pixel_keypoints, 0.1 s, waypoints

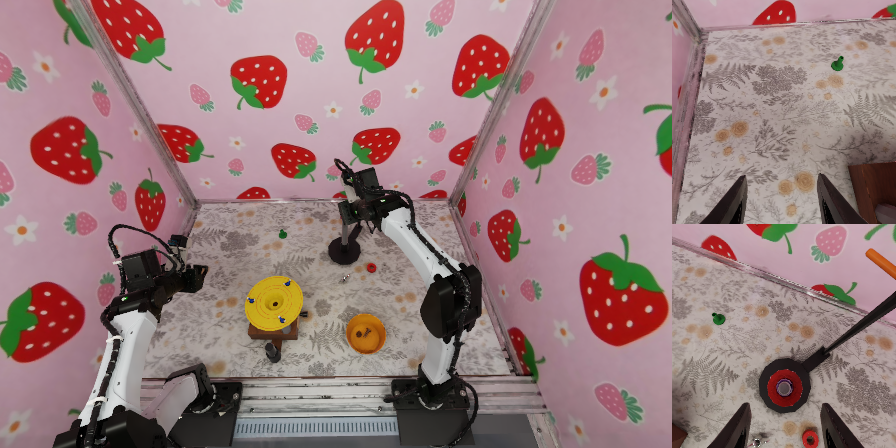R 42 -45 864, -29 -4 96, 91 -32 26, 52. L -401 129 795, 7 -16 98, 100 7 -6, 51. Camera 898, -1 -64 -77

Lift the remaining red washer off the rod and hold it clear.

R525479524500486520522474522 L333589500374568500348566500
